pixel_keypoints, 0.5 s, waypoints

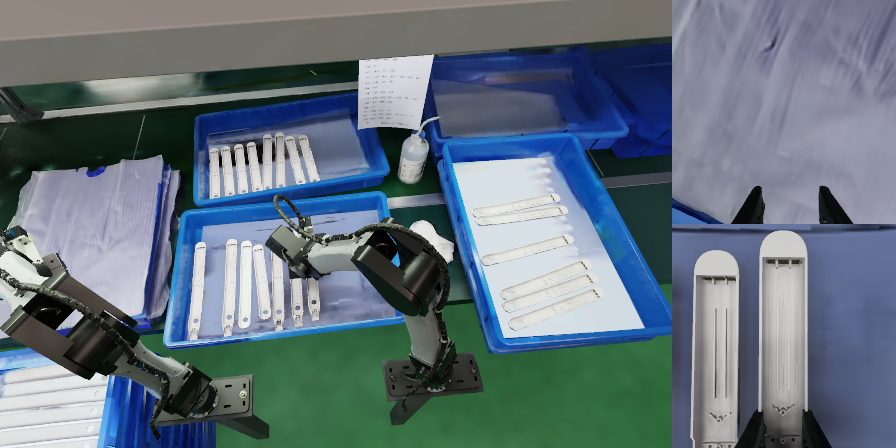R -67 101 1019, -3 7 100, 99 -11 3, 25. L -617 119 861, -23 14 96, 84 -47 27, 36. Camera 939, -2 -55 -84

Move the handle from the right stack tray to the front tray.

R473560501463559501486556501 L194580500234572499211589501
